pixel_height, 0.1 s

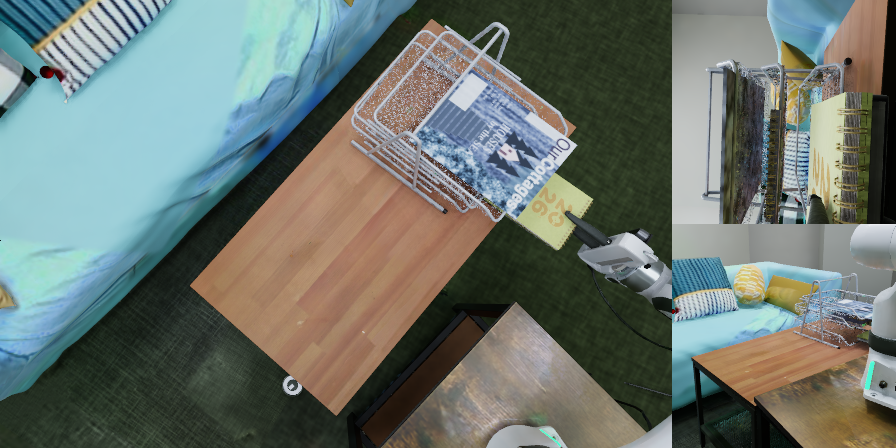R 524 1114 184, -80 1 60, 0 100 -1, 28. Camera 1168, -1 99 16, 100 1 0

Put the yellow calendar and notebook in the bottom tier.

R556211054501502500472
